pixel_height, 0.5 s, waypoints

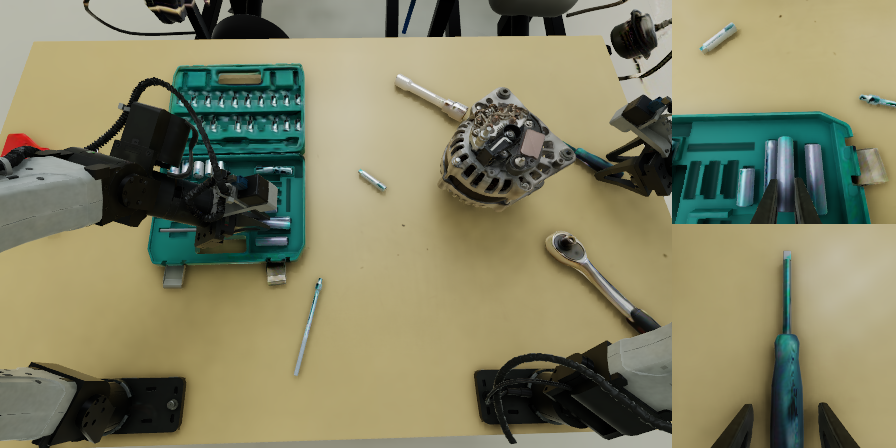R 486 533 304, -41 85 34, 64 0 77, 46. L -111 510 188, 73 69 2, 1 1 -100, 12. Camera 554, 1 94 34, 100 -1 0

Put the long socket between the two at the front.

R609166021500501500499 L262228035498499501494
